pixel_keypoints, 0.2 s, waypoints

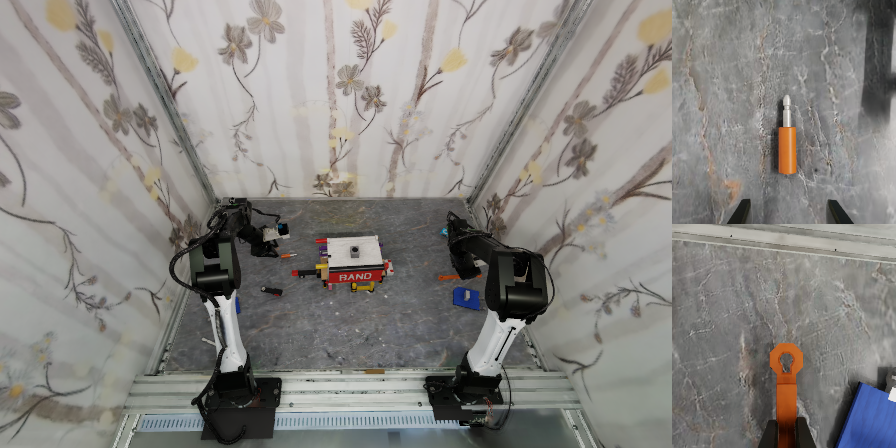R 469 176 968, 49 54 69, 12 74 -66, 11. L -224 96 1007, 49 50 72, 15 76 -63, 41. Camera 893, 1 -64 -77

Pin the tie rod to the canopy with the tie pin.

R627548489632566488635573496 L417516500440551496439527503
